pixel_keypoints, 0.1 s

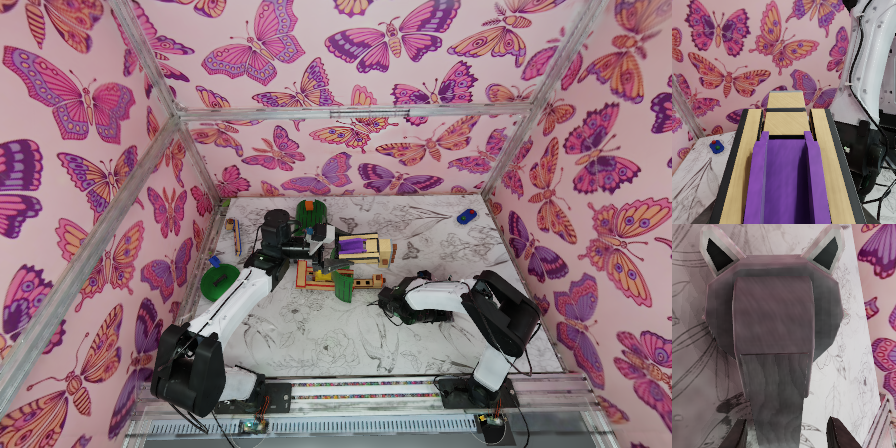R 332 258 858, 75 11 65, 65 -28 -71, 45. L 33 63 689, 100 3 2, -2 90 -44, 66. Camera 888, -1 -62 -78

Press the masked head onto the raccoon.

R587631512597627514619625509 L465536500513551513513525487
